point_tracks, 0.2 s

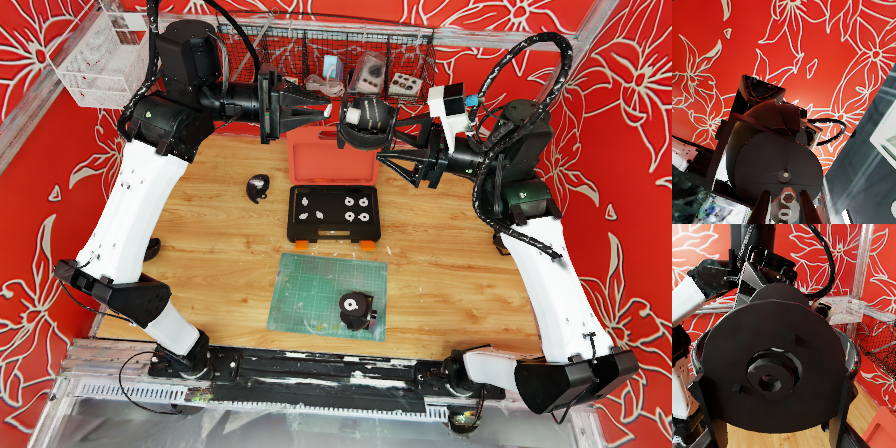R 82 -128 563, -97 -21 9, 23 -81 54, 59. L -21 -172 533, 100 5 9, 9 -80 -59, 16. Camera 897, 2 -54 -84
0: (464.6, 157.2, 0.552)
1: (384.0, 160.4, 0.541)
2: (391.5, 125.9, 0.584)
10: (239.8, 102.4, 0.522)
11: (322.5, 96.0, 0.522)
12: (321.0, 120.3, 0.544)

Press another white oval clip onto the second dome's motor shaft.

0: (464.8, 157.2, 0.552)
1: (384.9, 157.9, 0.544)
2: (391.1, 128.3, 0.581)
10: (249.1, 103.1, 0.527)
11: (330.9, 96.9, 0.528)
12: (329.6, 117.6, 0.547)
